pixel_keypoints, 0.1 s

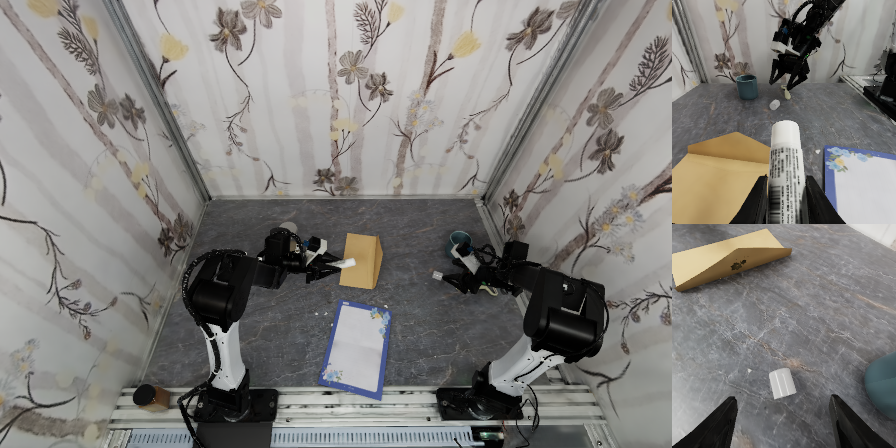R 366 148 947, -61 0 79, 62 -62 48, 63. L 1 123 894, 99 7 11, 2 77 -64, 24. Camera 900, 0 -64 -77

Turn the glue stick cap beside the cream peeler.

R648578507605582504615558501 L460558500501566509500557491
